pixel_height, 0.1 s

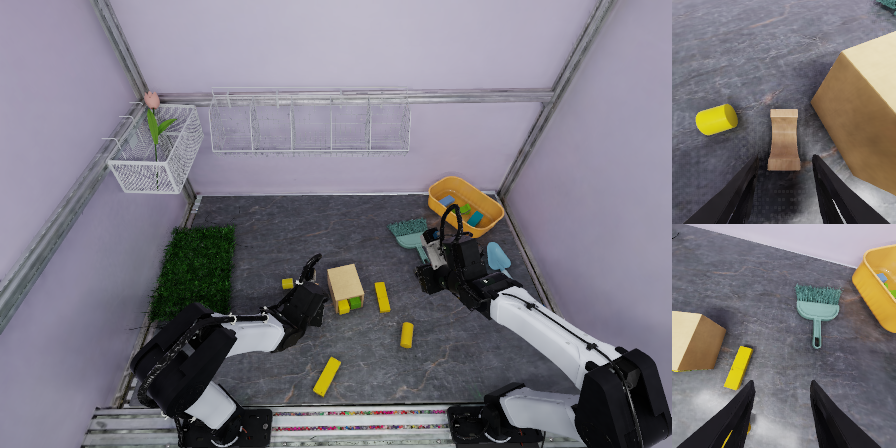R 234 740 463, -24 72 65, 94 0 35, 55. L -75 850 427, 11 71 69, 99 1 -17, 53. Camera 878, 0 77 64, 100 0 0

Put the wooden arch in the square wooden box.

R425269138500500500501 L309302025499500501501
